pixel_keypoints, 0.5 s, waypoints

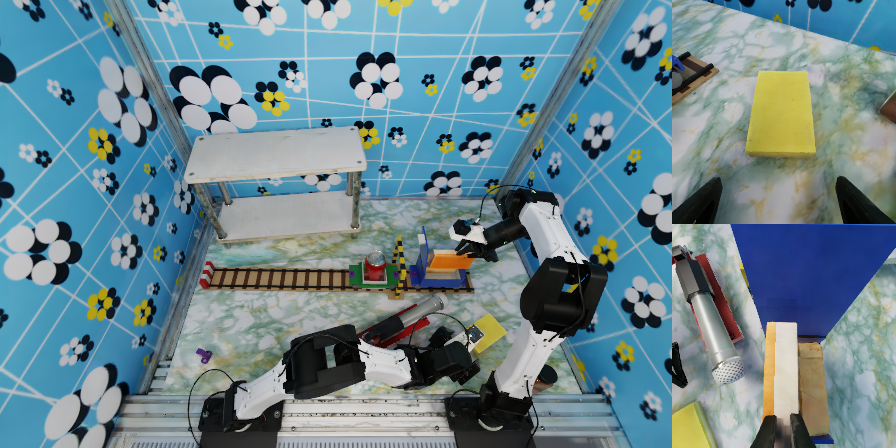R 338 85 847, -65 47 60, 1 -78 63, 10. L 343 332 821, 74 -3 67, 53 65 -55, 85. Camera 894, -1 -64 -77

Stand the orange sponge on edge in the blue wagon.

R654521525616554529614543522 L604706500642711497611657503
